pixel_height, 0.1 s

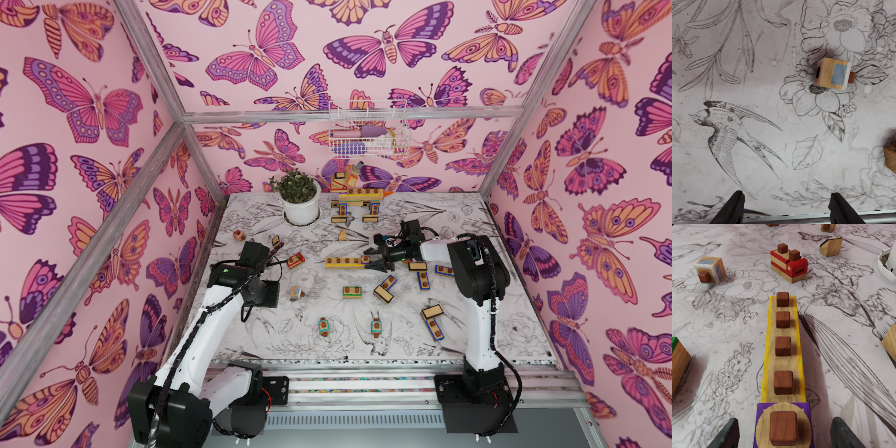R 98 864 519, -92 39 2, 3 1 100, 52. L -209 763 333, 5 97 25, 100 -3 -6, 48. Camera 908, -1 79 62, 100 2 0

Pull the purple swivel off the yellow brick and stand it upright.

R367259044500500500460 L268298145500500500501
